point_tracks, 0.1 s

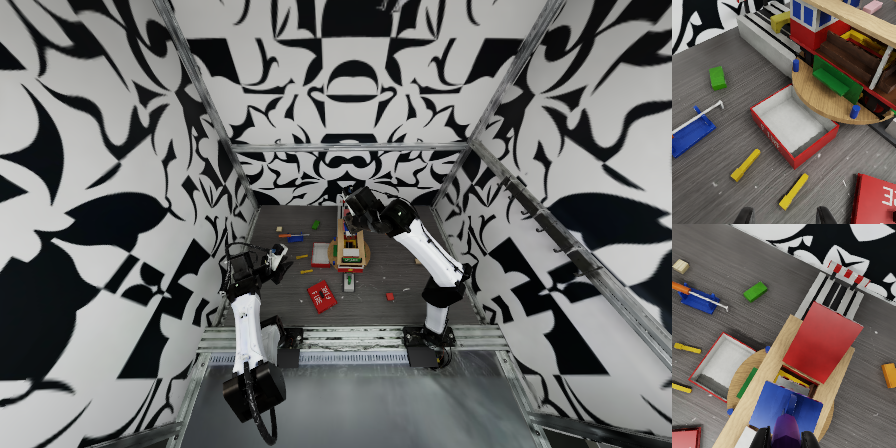R 59 -21 694, -26 -7 96, 87 -44 21, 14. L -195 150 762, 54 -24 81, 77 53 -36, 30. Camera 904, 1 -62 -78
0: (365.8, 220.0, 0.578)
1: (348.2, 220.4, 0.690)
2: (356.2, 216.4, 0.697)
10: (262.1, 274.8, 0.666)
11: (291.8, 265.0, 0.753)
12: (283.5, 257.6, 0.771)

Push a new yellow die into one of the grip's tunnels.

0: (362.0, 226.1, 0.517)
1: (342.2, 218.5, 0.624)
2: (346.6, 214.3, 0.626)
10: (262.5, 268.9, 0.722)
11: (291.9, 265.1, 0.802)
12: (286.0, 256.4, 0.823)
